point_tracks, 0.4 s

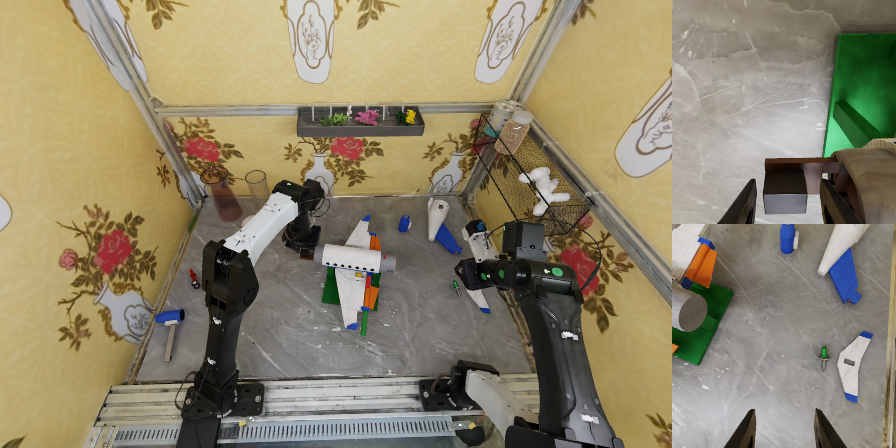R 326 114 684, -11 10 99, 98 -16 13, 39. L -96 80 847, 3 63 77, 99 11 -13, 42. Camera 849, 0 -64 -77
0: (499.9, 273.2, 0.566)
1: (455.2, 271.5, 0.680)
2: (476.8, 267.3, 0.688)
10: (300.0, 225.4, 0.754)
11: (315.0, 251.0, 0.843)
12: (295.5, 248.5, 0.851)

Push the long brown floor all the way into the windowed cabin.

0: (499.9, 273.2, 0.565)
1: (455.1, 271.5, 0.680)
2: (477.0, 267.3, 0.688)
10: (294.9, 220.6, 0.726)
11: (312.3, 245.5, 0.818)
12: (291.8, 243.2, 0.827)
